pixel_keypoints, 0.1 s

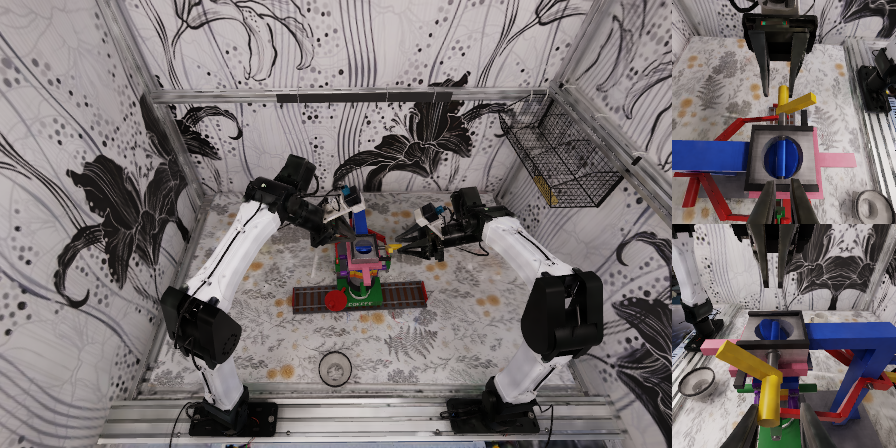R 162 50 784, -96 20 17, -4 -75 66, 31. L 33 26 732, 79 36 50, 7 75 -66, 12. Camera 897, -1 -64 -77

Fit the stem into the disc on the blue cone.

R614518491566548490563518495 L471487500515527497514507503
